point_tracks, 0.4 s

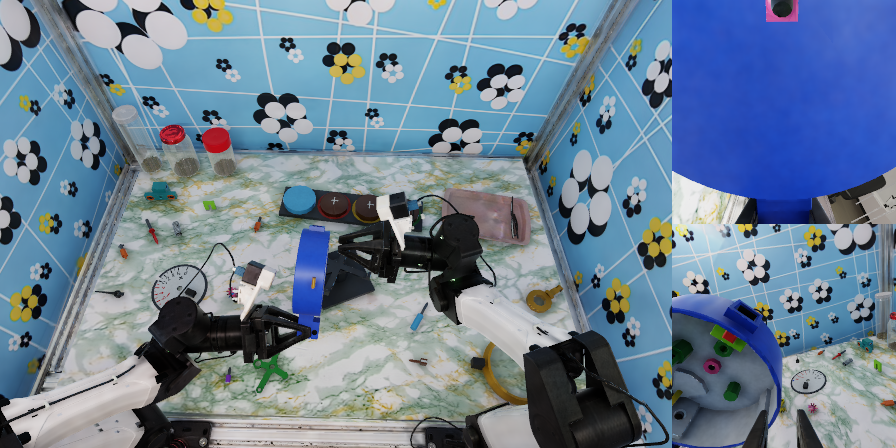R 17 36 711, -99 -10 0, 7 -66 75, 18. L -52 170 668, 100 -6 -3, -2 9 -100, 26. Camera 884, 1 -56 -83
0: (415.3, 252.2, 0.711)
1: (345.5, 252.8, 0.697)
2: (346.7, 237.3, 0.726)
10: (230.2, 333.1, 0.671)
11: (302.2, 334.1, 0.645)
12: (305.0, 324.4, 0.691)

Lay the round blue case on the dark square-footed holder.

0: (409.0, 252.9, 0.711)
1: (339.1, 252.7, 0.697)
2: (340.6, 237.6, 0.725)
10: (230.4, 333.1, 0.670)
11: (303.3, 331.6, 0.657)
12: (304.6, 327.4, 0.677)
